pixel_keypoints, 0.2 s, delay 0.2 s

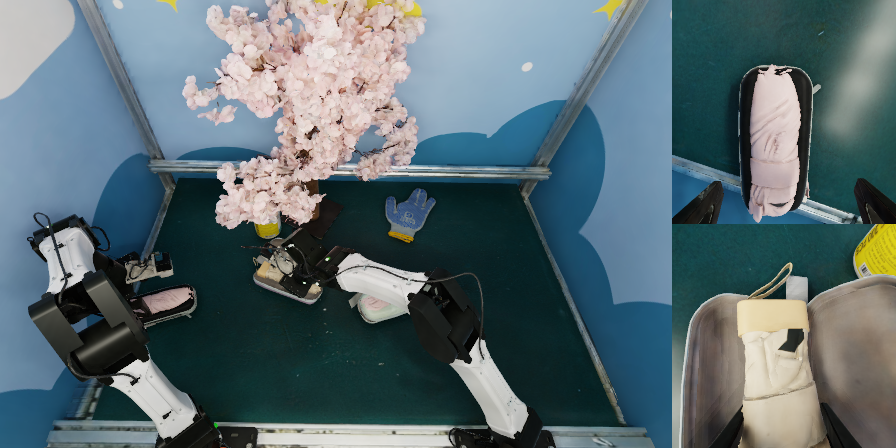R -118 135 967, -47 20 86, 45 -79 43, 49. L -436 161 850, 23 52 82, 36 74 -57, 91. Camera 885, 2 -62 -79

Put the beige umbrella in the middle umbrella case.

R471587500446607502458576498 L271572500311637500308576500
